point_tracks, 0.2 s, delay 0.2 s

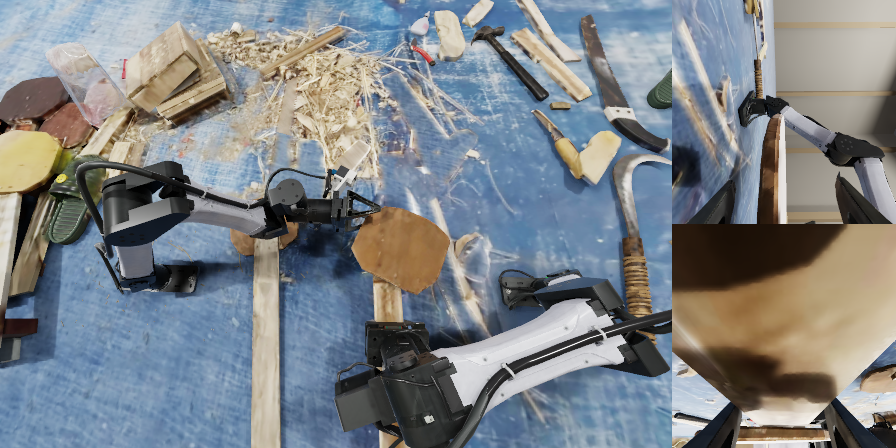R 106 200 529, 3 -6 100, -100 0 3, 58. L 82 -20 600, 100 6 -7, -4 -33 -94, 70. Camera 712, -3 -33 -94
0: (402.9, 359.4, 0.409)
1: (409.3, 325.6, 0.528)
2: (369.8, 325.1, 0.530)
10: (319.5, 212.1, 0.608)
11: (374.5, 207.2, 0.558)
12: (371.0, 221.9, 0.643)

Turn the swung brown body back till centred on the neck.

0: (402.9, 359.4, 0.409)
1: (398.8, 325.5, 0.528)
2: (380.1, 325.3, 0.529)
10: (323.1, 215.3, 0.612)
11: (378.3, 213.2, 0.563)
12: (373.3, 227.4, 0.647)
